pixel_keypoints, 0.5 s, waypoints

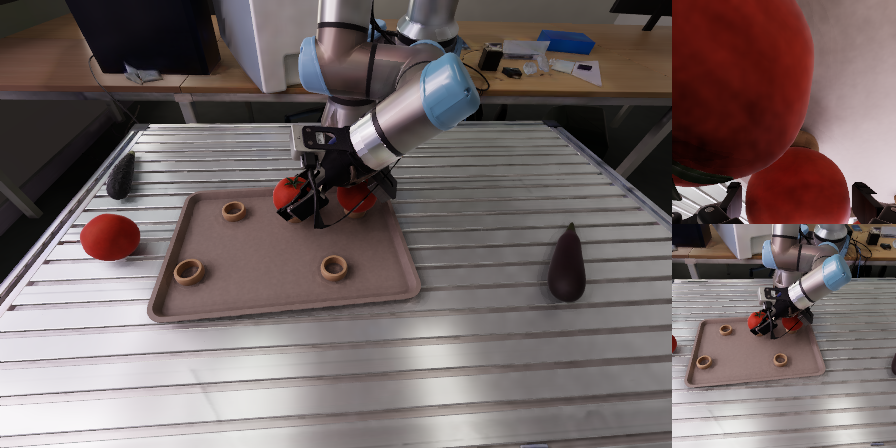R -82 -47 519, -72 36 59, -20 71 -67, 88. Camera 369, 3 -69 -72

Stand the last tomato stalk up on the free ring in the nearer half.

R496370380462412420440471407
